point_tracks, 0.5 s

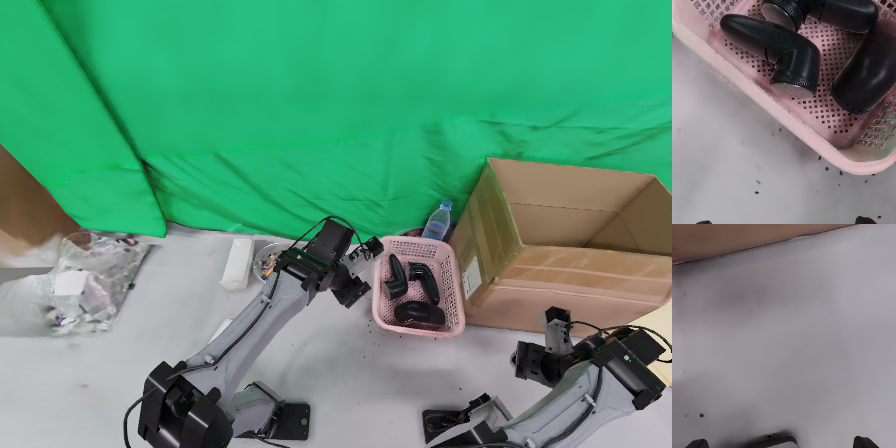R 414 297 621, 9 35 93, 95 26 -19, 67. L 48 135 695, 48 27 83, 54 66 -52, 65. Camera 817, 1 -63 -78
0: (569.1, 371.6, 0.509)
1: (510.1, 357.8, 0.630)
2: (554.5, 372.2, 0.613)
10: (331.3, 274.8, 0.595)
11: (367.1, 295.4, 0.673)
12: (346.4, 267.9, 0.718)

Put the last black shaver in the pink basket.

0: (569.3, 371.2, 0.509)
1: (510.1, 357.2, 0.629)
2: (554.6, 371.4, 0.613)
10: (321.7, 275.1, 0.574)
11: (369.6, 288.7, 0.640)
12: (349.3, 259.7, 0.686)
